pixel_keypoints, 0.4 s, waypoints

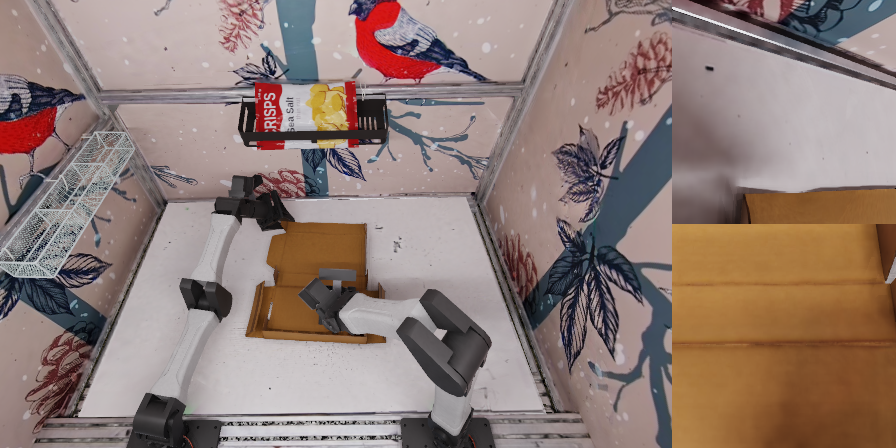R 5 255 929, 5 2 100, 100 4 -5, 41. L -164 -1 1116, 58 3 81, 75 -42 -52, 54. Camera 887, -2 -65 -76

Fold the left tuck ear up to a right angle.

R501659502492642502517644501 L425496496460488496443503500
